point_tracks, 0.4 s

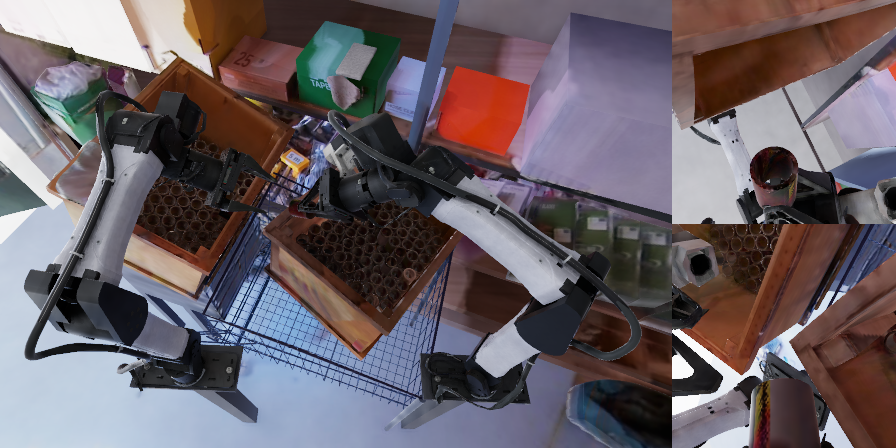R -46 -28 688, -76 22 61, 65 26 72, 28. L -127 -52 693, 84 30 45, 28 -95 10, 54. Camera 1715, 1 -54 -84
0: (364.8, 189.9, 0.615)
1: (300.5, 204.5, 0.671)
2: (319.3, 212.2, 0.705)
10: (197.6, 170.5, 0.638)
11: (271.1, 175.3, 0.697)
12: (258.6, 214.5, 0.689)

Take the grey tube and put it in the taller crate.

0: (365.3, 186.1, 0.607)
1: (304.9, 202.0, 0.672)
2: (312.7, 205.0, 0.686)
10: (195.6, 170.1, 0.626)
11: (272.1, 172.7, 0.677)
12: (259.7, 213.8, 0.672)
